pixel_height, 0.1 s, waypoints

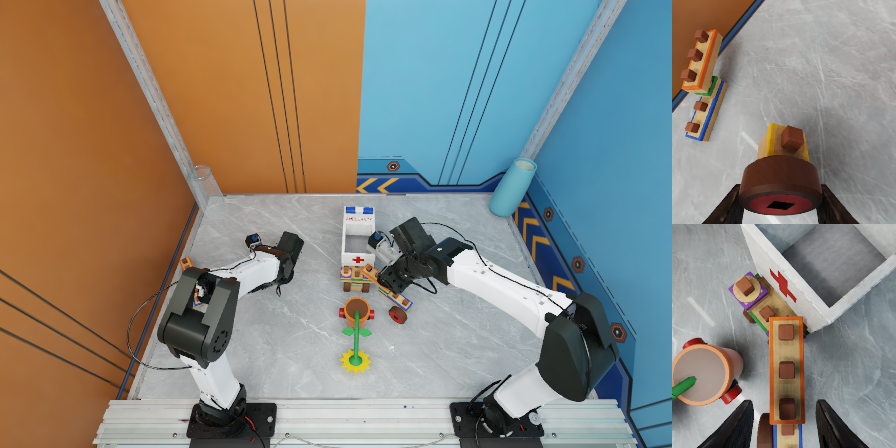R 128 730 442, -35 87 35, 68 -2 73, 45. L -251 800 485, -62 69 37, 73 33 60, 51. Camera 871, -1 76 65, 100 1 0

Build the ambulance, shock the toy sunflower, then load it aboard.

R386276141500501500501 L251278071541472491459
